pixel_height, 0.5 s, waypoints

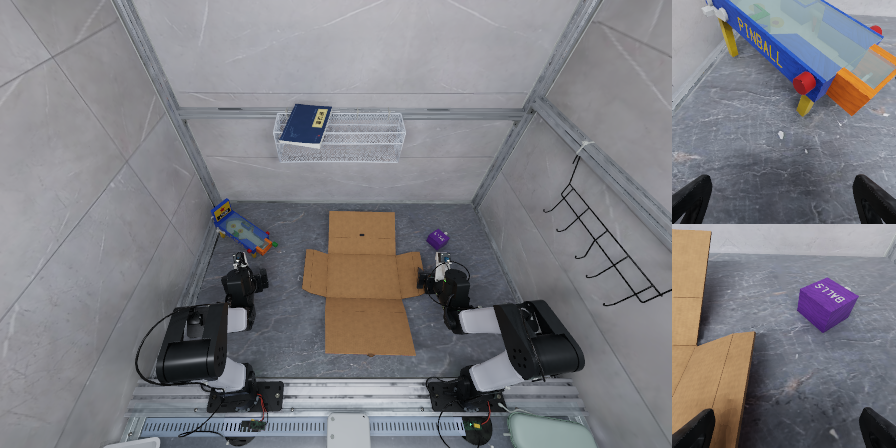R 345 831 481, 3 44 90, 100 -5 -1, 94. L -302 833 472, -24 48 85, 97 4 25, 94. Camera 889, 1 77 64, 100 -1 0

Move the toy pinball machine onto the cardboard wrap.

L242255127497484497500
